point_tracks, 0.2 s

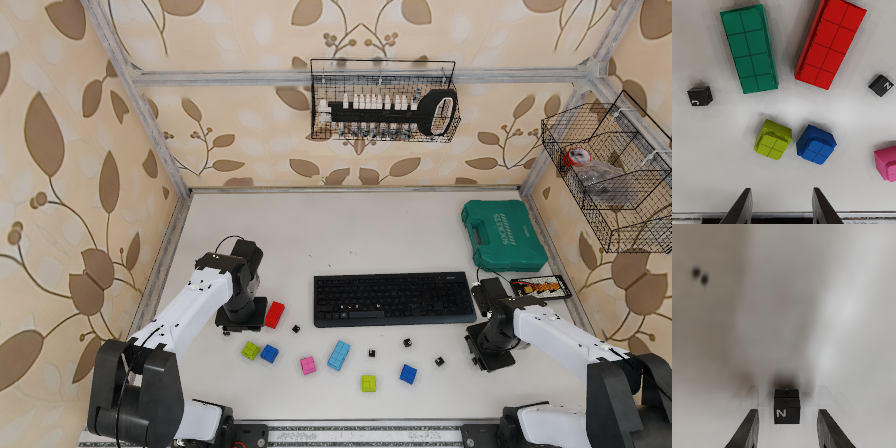R 339 320 867, 0 64 77, 26 74 -62, 36. L -200 239 839, 1 64 77, 100 0 -1, 36. Camera 905, -1 -63 -78
0: (495.5, 338.7, 0.774)
1: (472.7, 347.5, 0.884)
2: (484.5, 370.3, 0.849)
10: (238.1, 303.0, 0.748)
11: (261.4, 327.8, 0.839)
12: (237.1, 327.7, 0.840)

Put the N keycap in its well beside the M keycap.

0: (496.0, 338.2, 0.774)
1: (473.7, 347.8, 0.882)
2: (484.7, 368.9, 0.851)
10: (238.2, 302.9, 0.747)
11: (261.3, 327.7, 0.839)
12: (237.2, 327.6, 0.840)
